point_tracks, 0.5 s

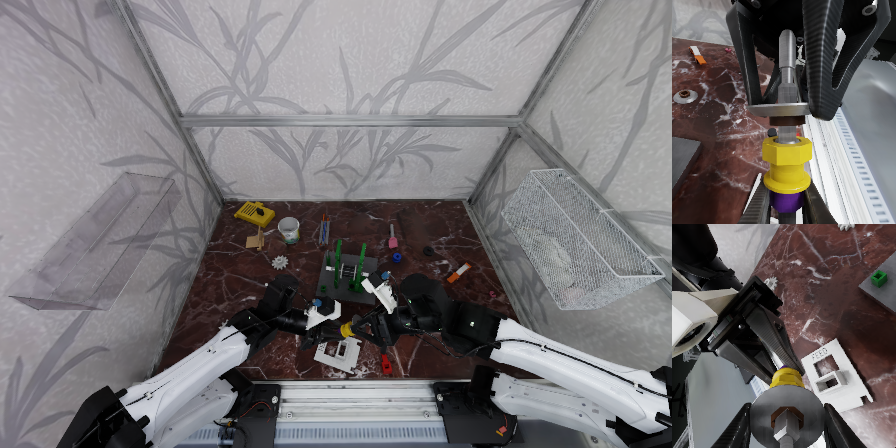R 60 239 576, -82 29 50, 51 -4 86, 50. L 10 270 606, 93 32 21, -5 64 -76, 22. Camera 800, 0 -64 -77
0: (410.2, 319.7, 0.516)
1: (354.8, 330.6, 0.546)
2: (367.2, 318.7, 0.606)
10: (293.9, 320.6, 0.581)
11: (339.7, 340.4, 0.590)
12: (340.3, 324.0, 0.621)

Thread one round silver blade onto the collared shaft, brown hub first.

0: (412.0, 318.8, 0.522)
1: (358.1, 331.3, 0.550)
2: (366.4, 318.6, 0.603)
10: (293.0, 321.0, 0.583)
11: (338.5, 338.2, 0.598)
12: (338.7, 326.3, 0.622)
